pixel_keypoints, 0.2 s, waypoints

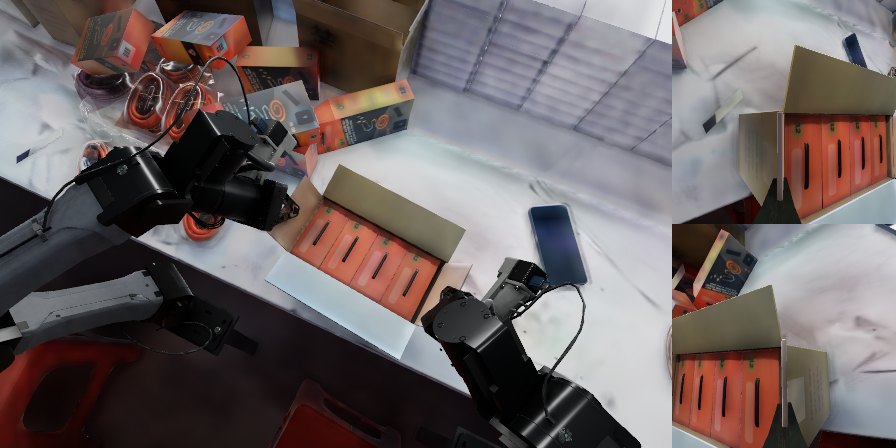R 158 99 604, -6 -41 91, 74 59 31, 2. L -67 -21 649, 63 13 77, 74 21 -64, 2. Camera 805, 0 -36 -93

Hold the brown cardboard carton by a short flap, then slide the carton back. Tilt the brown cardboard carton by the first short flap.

R646693480610600485618609483 L390452485460477487452474483
